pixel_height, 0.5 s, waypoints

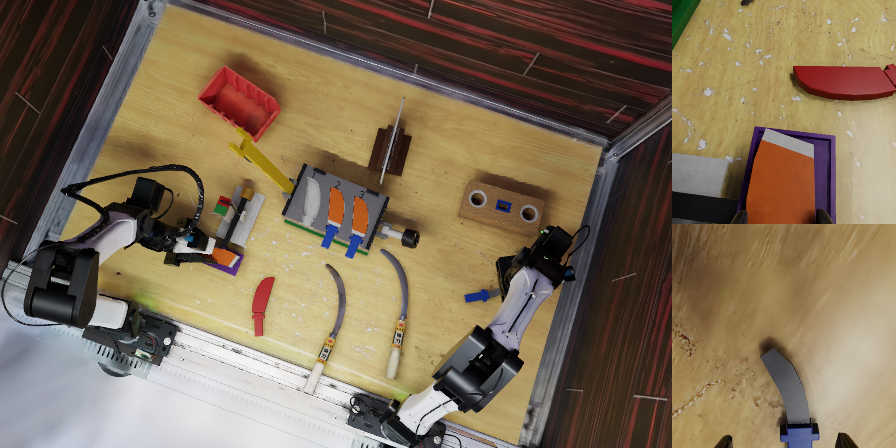R 366 1408 169, 2 100 0, 12 0 -99, 48. L -267 1417 239, 80 56 -21, -25 -1 -97, 31. Camera 1469, 0 98 21, 100 0 0

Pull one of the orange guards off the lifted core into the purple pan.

R497291061496494528501 L213254051499500500469
